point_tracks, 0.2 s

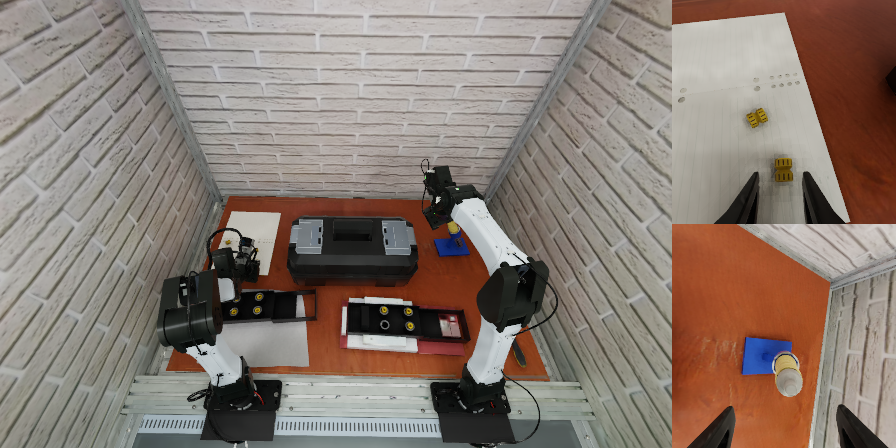R 352 -29 895, 40 11 91, 83 -46 -31, 67. L -292 135 991, 15 -22 97, 98 15 -12, 30. Camera 895, 1 -63 -78
0: (444.1, 209.0, 0.786)
1: (433.4, 221.3, 0.908)
2: (459.2, 208.6, 0.881)
10: (237.2, 275.5, 0.876)
11: (260.4, 263.4, 0.988)
12: (247.1, 261.0, 0.994)

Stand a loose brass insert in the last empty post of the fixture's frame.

0: (444.1, 208.9, 0.786)
1: (433.4, 221.2, 0.908)
2: (459.1, 208.6, 0.881)
10: (239.8, 277.0, 0.888)
11: (262.0, 264.8, 1.001)
12: (248.6, 262.8, 1.006)
